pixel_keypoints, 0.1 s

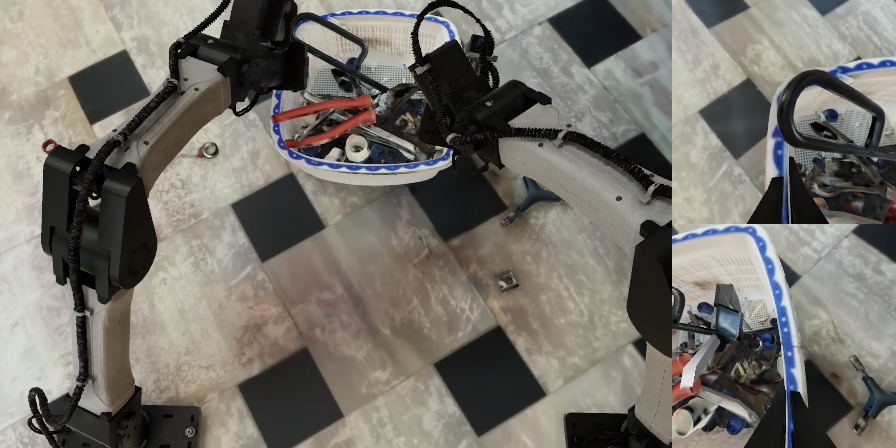R 170 -149 866, 7 -21 98, 98 21 -2, 3. L -70 -246 927, 26 -25 93, 96 10 -24, 5. Camera 884, -6 -35 -94

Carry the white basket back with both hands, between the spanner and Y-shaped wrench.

R618340516591320507603324511 L426254502470241492458241493
